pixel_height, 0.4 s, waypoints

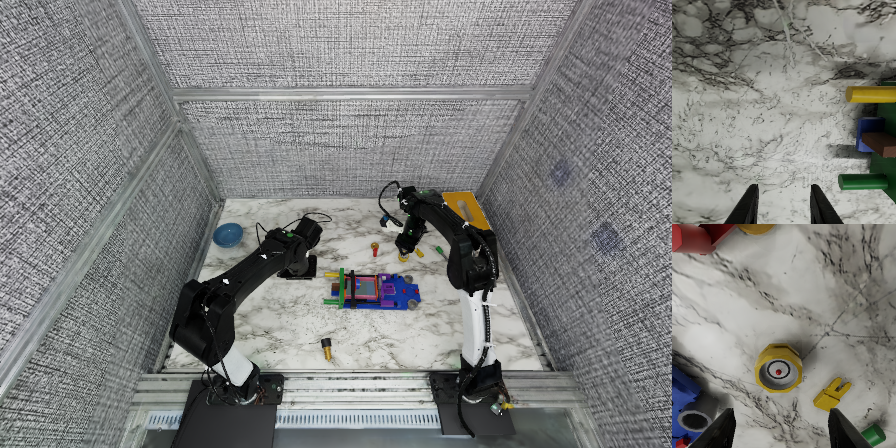R 247 824 574, -1 100 2, 57 -1 82, 57. L -112 768 432, 1 97 22, 100 0 -2, 31. Camera 897, -1 77 64, 100 1 0

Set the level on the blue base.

R406248070498499499501 L301273132503497501501
